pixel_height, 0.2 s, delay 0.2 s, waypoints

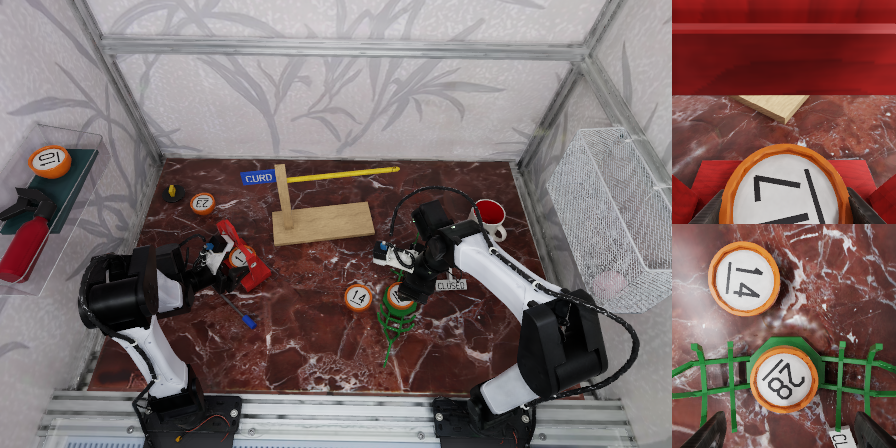R 168 838 417, -29 95 11, 33 -1 95, 83. L -239 900 508, 71 34 62, 66 0 -75, 68. Camera 945, 1 82 57, 100 -1 0

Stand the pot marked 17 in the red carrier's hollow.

R407281107499500500501 L241260042500500500516
